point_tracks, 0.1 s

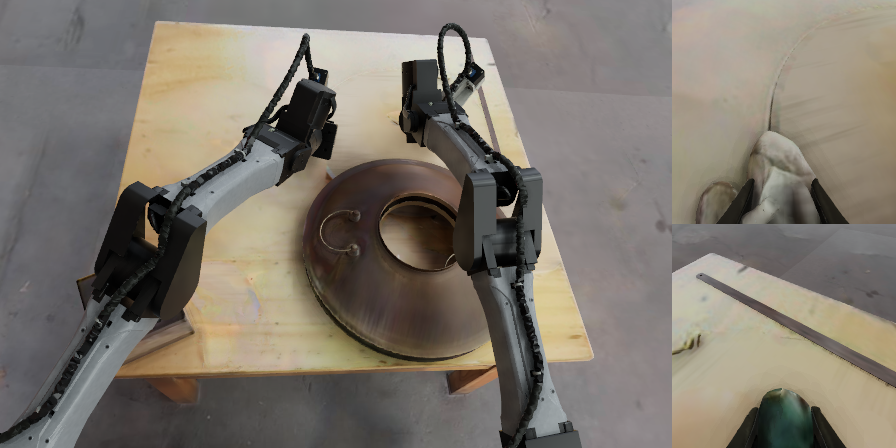R 246 -225 958, 59 -23 78, 65 71 -28, 35. L -41 -184 890, 13 -35 93, 97 24 -4, 37. Camera 704, 9 -50 -86
0: (430.5, 118.1, 0.865)
1: (445.9, 106.4, 0.966)
2: (465.1, 123.7, 0.951)
10: (302.3, 139.8, 0.779)
11: (329.0, 131.7, 0.889)
12: (300.4, 124.7, 0.892)

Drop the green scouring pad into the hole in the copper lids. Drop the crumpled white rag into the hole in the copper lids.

0: (431.1, 117.0, 0.862)
1: (447.0, 106.0, 0.962)
2: (464.8, 122.0, 0.948)
10: (301.1, 141.7, 0.780)
11: (326.4, 135.2, 0.892)
12: (300.0, 128.7, 0.894)
